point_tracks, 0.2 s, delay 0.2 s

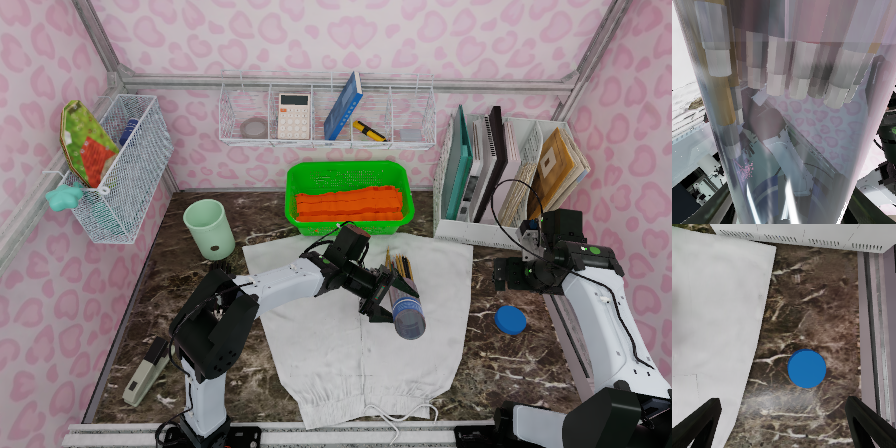R 398 123 799, 4 26 96, 100 6 -6, 92. L 152 179 776, 88 48 0, 47 -86 -20, 67. Camera 876, -1 -64 -77
0: (544.0, 272.2, 0.683)
1: (490.3, 277.8, 0.803)
2: (542.5, 281.3, 0.796)
10: (357.7, 280.8, 0.775)
11: (417.2, 291.1, 0.767)
12: (396.6, 323.8, 0.784)

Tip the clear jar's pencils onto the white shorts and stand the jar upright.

0: (544.0, 272.1, 0.683)
1: (490.2, 277.6, 0.803)
2: (542.7, 281.2, 0.795)
10: (356.5, 306.0, 0.740)
11: (417.0, 318.6, 0.741)
12: (395.4, 349.2, 0.758)
